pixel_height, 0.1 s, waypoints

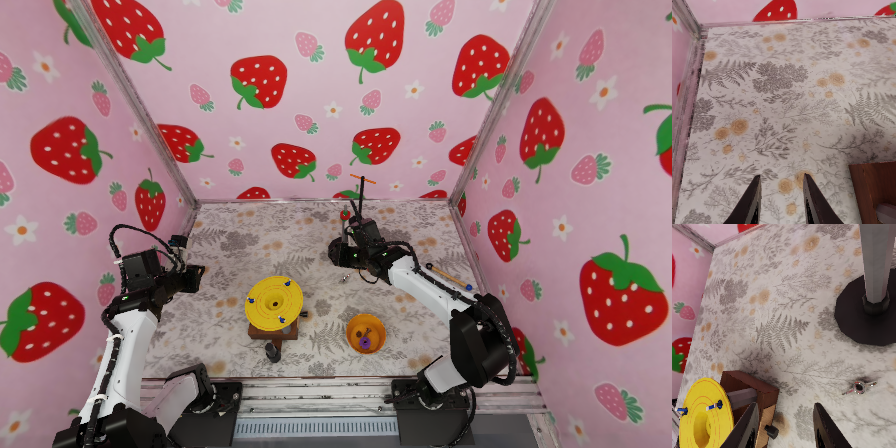R -2 715 469, -56 67 48, 82 54 19, 41. L -407 694 409, 6 67 74, 100 0 -8, 31. Camera 898, -1 77 64, 100 1 0

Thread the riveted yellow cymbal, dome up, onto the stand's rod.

R326270171490495539494 L196270205500501500501
